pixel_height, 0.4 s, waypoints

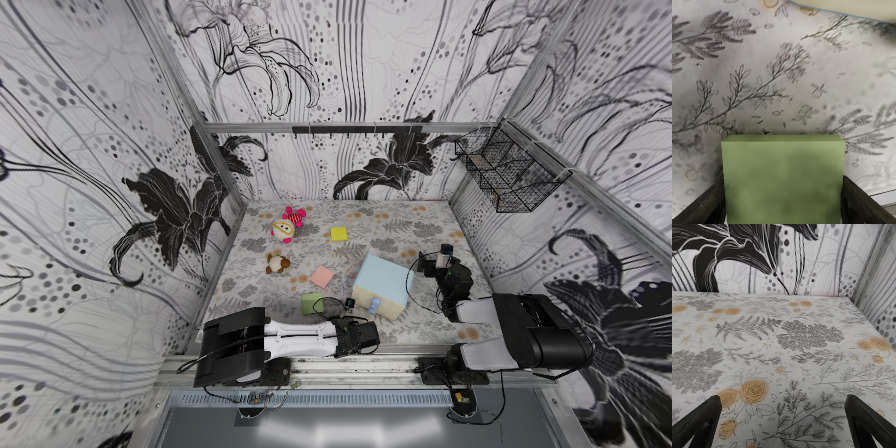R 379 697 419, 5 25 97, 100 -4 -4, 92. L 24 782 155, 7 95 29, 96 0 -26, 79. Camera 799, 0 77 64, 100 0 0

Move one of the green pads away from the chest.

L340333033500498500484
